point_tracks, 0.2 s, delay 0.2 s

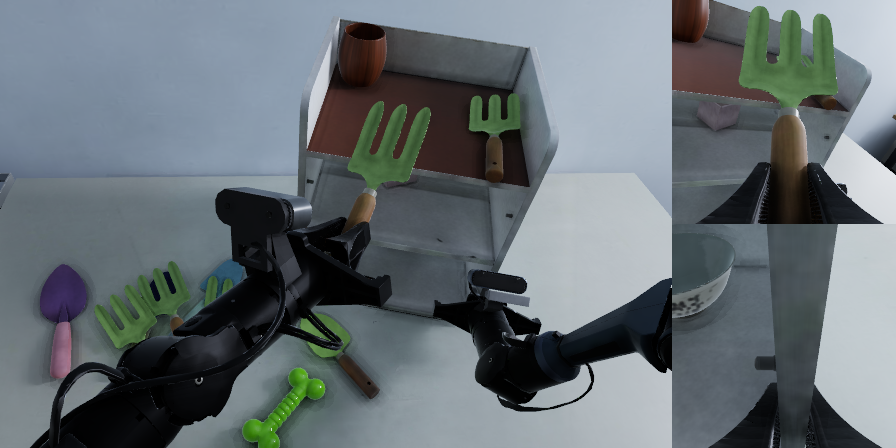R 243 123 839, 12 -32 94, 98 17 -6, 11. L 13 9 498, 56 -45 69, 82 17 -55, 21. Camera 728, 8 -70 -71
0: (491.8, 333.5, 0.726)
1: (469.9, 294.8, 0.840)
2: (488.1, 298.0, 0.838)
10: (271.3, 299.8, 0.415)
11: (366.0, 236.7, 0.487)
12: (332.6, 229.5, 0.510)

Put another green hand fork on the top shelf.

0: (491.7, 333.5, 0.726)
1: (473.1, 295.3, 0.840)
2: (484.9, 297.4, 0.839)
10: (387.9, 189.0, 0.419)
11: (450.9, 173.4, 0.511)
12: (432.8, 172.3, 0.522)
